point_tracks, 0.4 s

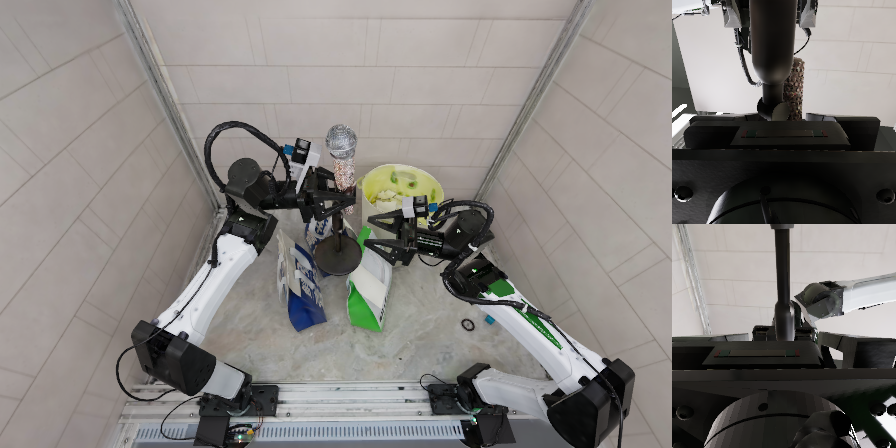R 76 16 595, -98 -20 4, -17 73 -66, 63. L 26 -60 535, 99 -2 -15, 9 -73 67, 38. Camera 899, 1 -66 -76
0: (426.8, 242.5, 0.590)
1: (373.1, 217.5, 0.622)
2: (369.6, 246.5, 0.567)
10: (289.6, 195.0, 0.553)
11: (350.3, 183.5, 0.555)
12: (348.6, 203.4, 0.515)

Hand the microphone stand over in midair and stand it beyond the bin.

0: (413.7, 239.9, 0.591)
1: (360.7, 215.0, 0.623)
2: (356.1, 243.8, 0.568)
10: (289.2, 195.1, 0.551)
11: (349.7, 186.2, 0.547)
12: (348.6, 199.8, 0.520)
